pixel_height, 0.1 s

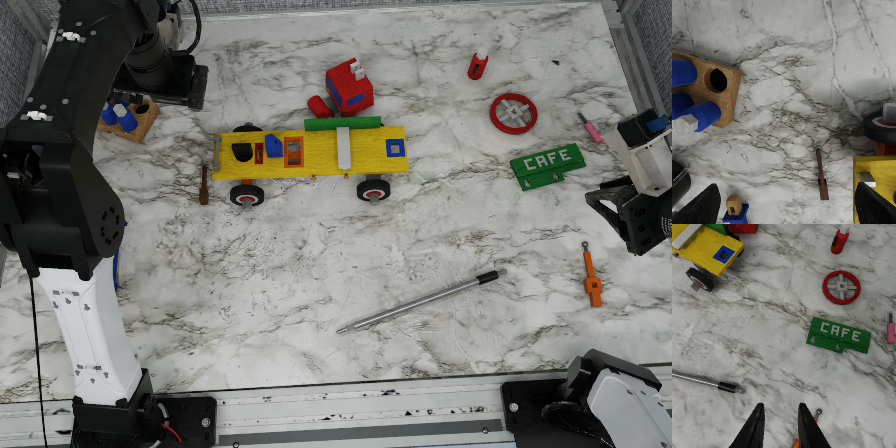R 323 578 274, -36 75 56, 85 0 53, 23. L -266 656 476, -10 98 16, 99 11 -7, 86. Camera 790, -1 93 38, 100 1 0

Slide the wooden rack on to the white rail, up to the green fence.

R601195213500500500501 L154093133509468506501
